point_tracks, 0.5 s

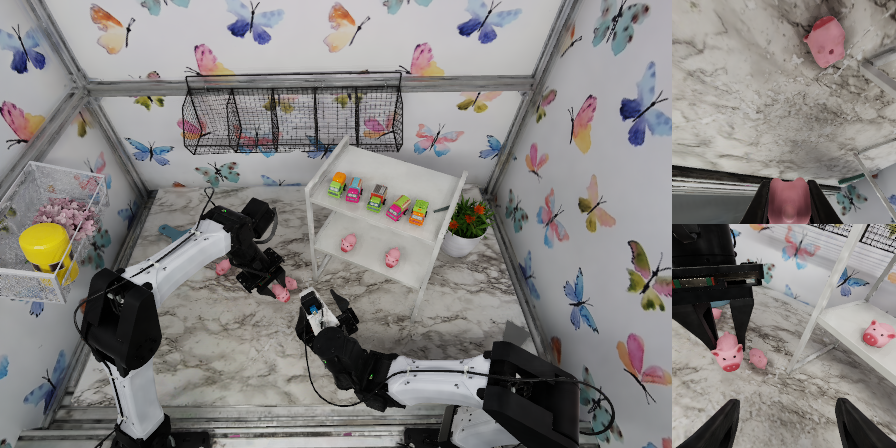R -37 173 795, -35 -53 77, 87 -49 6, 68. L -138 155 866, 37 66 65, 70 -66 27, 23. Camera 893, 0 -63 -77
0: (338.2, 347.6, 0.702)
1: (300.9, 314.0, 0.793)
2: (336.5, 293.6, 0.798)
10: (250.8, 259.3, 0.788)
11: (284.2, 283.3, 0.872)
12: (270.6, 296.2, 0.860)

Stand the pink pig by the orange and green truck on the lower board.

0: (330.2, 352.4, 0.713)
1: (287.9, 324.4, 0.795)
2: (321.2, 299.5, 0.808)
10: (258.5, 258.4, 0.784)
11: (290.9, 284.5, 0.865)
12: (277.3, 295.2, 0.857)
